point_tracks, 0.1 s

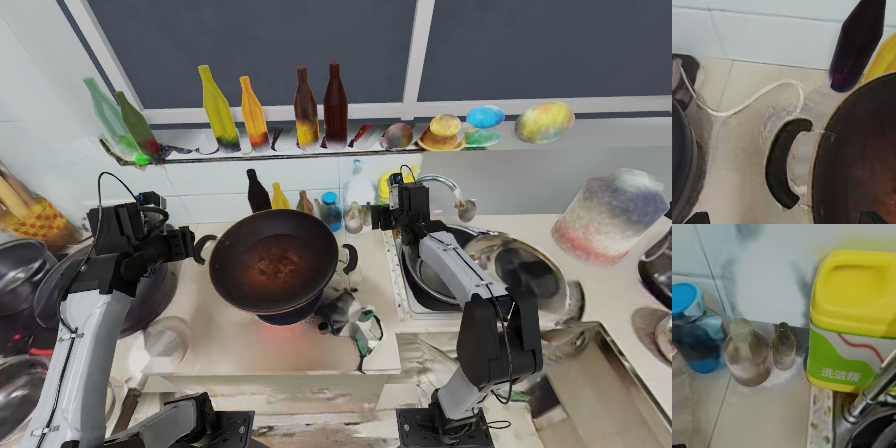R 155 -43 818, -14 -27 95, 98 -15 10, 92. L -374 35 652, -11 -17 98, 99 -15 9, 70. Camera 812, -3 -69 -72
0: (404.1, 220.2, 0.704)
1: (370.3, 212.2, 0.813)
2: (406.9, 206.8, 0.824)
10: (148.2, 252.6, 0.535)
11: (196.1, 236.1, 0.656)
12: (156.1, 241.9, 0.648)

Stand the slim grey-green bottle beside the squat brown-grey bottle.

0: (404.7, 220.6, 0.703)
1: (370.8, 212.5, 0.812)
2: (407.7, 207.0, 0.823)
10: (148.3, 252.7, 0.535)
11: (196.2, 236.2, 0.656)
12: (156.1, 242.0, 0.648)
